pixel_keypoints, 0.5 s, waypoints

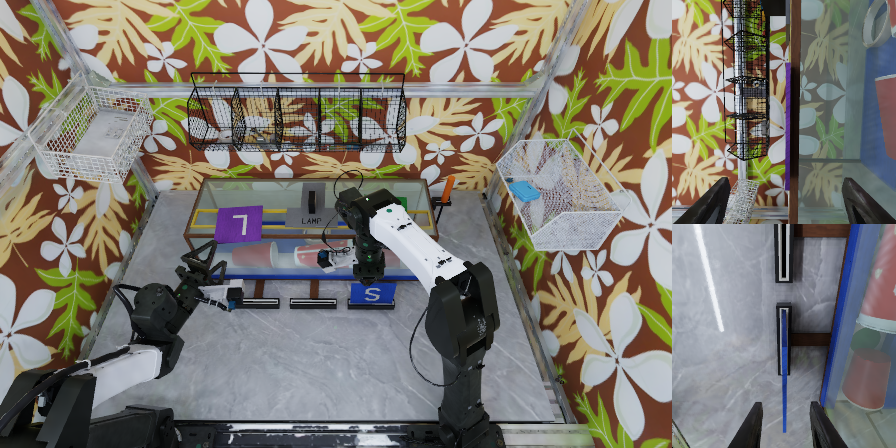R 73 125 855, 2 63 78, 1 -78 63, 33. L -274 73 824, 37 -72 58, 0 63 78, 75. Camera 895, 0 -63 -77

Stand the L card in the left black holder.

R533534500531594497530561503 L357601516390549504383524529
